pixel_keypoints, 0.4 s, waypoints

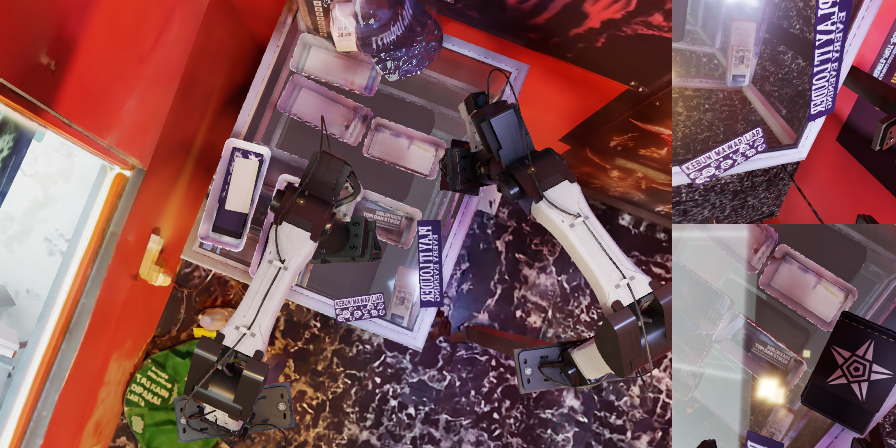R 211 -105 1222, -31 -14 94, 94 -18 28, 63. L 39 49 1194, 48 32 81, 87 -5 -50, 65. Camera 1333, 0 -9 -100

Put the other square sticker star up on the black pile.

R653364534615379545658389527 L505558511541600527505561516
